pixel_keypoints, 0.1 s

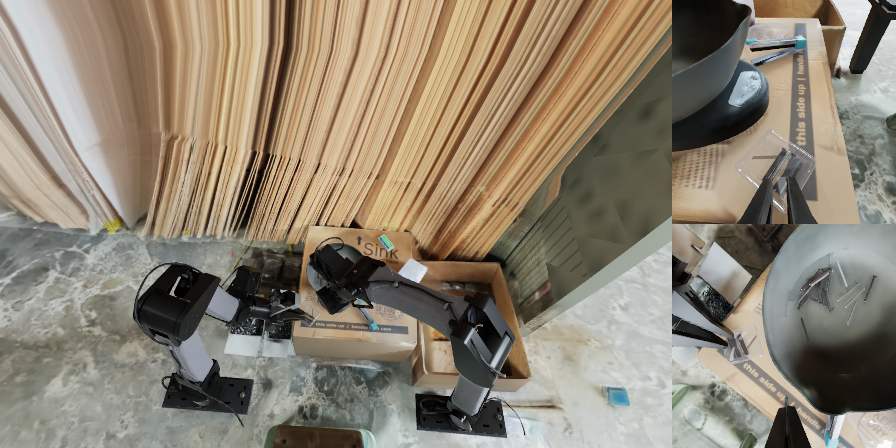R -6 188 943, -22 32 92, 79 -49 35, 2. L -101 255 1015, 88 26 39, 1 82 -57, 12. Camera 1189, 1 -57 -82

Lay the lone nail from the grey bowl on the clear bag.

R502619483481618484486615482 L422629498463648498464632498
